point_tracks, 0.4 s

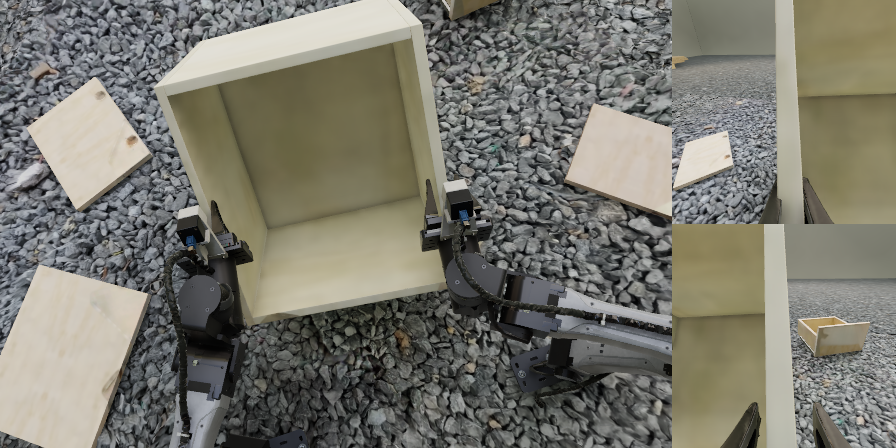R 161 -58 860, -15 -92 37, 98 -18 -5, 39. L -196 -21 885, -20 -90 40, 97 -24 -5, 14. Camera 1191, -13 -31 -94
0: (461.8, 260.2, 0.816)
1: (423.8, 188.9, 0.862)
2: (462.6, 181.5, 0.859)
10: (218.6, 282.8, 0.838)
11: (219.9, 207.6, 0.885)
12: (199.0, 212.7, 0.886)

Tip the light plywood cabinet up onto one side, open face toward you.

0: (458.0, 242.4, 0.799)
1: (416.4, 172.6, 0.847)
2: (455.6, 163.2, 0.843)
10: (218.6, 282.8, 0.838)
11: (215.6, 208.6, 0.885)
12: (203.2, 211.7, 0.886)
